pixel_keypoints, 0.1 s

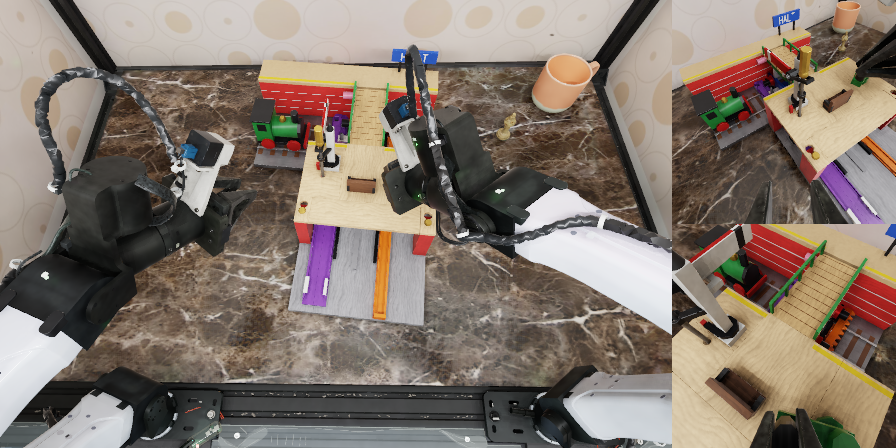R 93 -86 634, -32 -28 91, 88 -45 17, 15. L -134 -45 561, 55 -42 73, 78 56 -27, 26. Camera 702, -3 -43 -90

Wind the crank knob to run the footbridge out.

R603452503553436503570423502 L332506500418466499392437501
